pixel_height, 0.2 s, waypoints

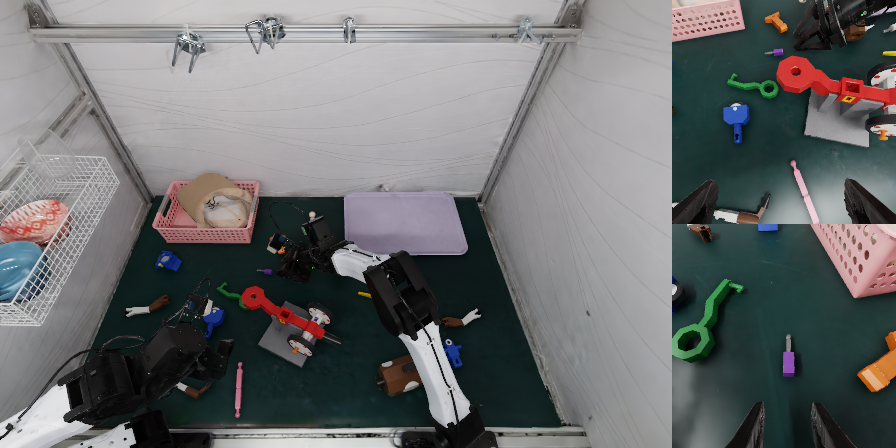R -150 855 563, -78 61 16, 21 1 98, 36. L -259 713 295, 17 71 68, 97 0 -25, 88. Camera 900, 0 76 65, 100 0 0

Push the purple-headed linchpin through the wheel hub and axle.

R283267045501501500501 L209339189501499500501
